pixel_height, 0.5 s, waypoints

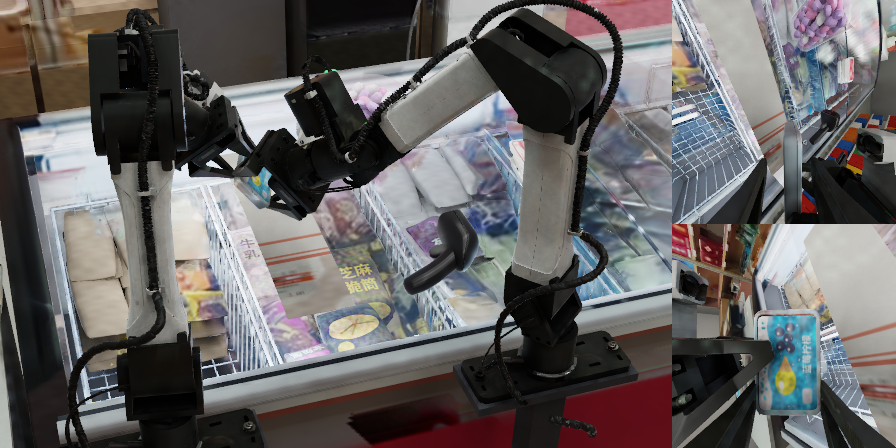R -107 813 1246, -68 57 46, 63 78 -3, 60. L -130 802 1287, 60 74 31, 78 -62 -3, 44. Camera 1351, 0 58 82, 100 0 0

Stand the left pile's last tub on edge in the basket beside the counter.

R256185538500500500497 L241158555501500500497
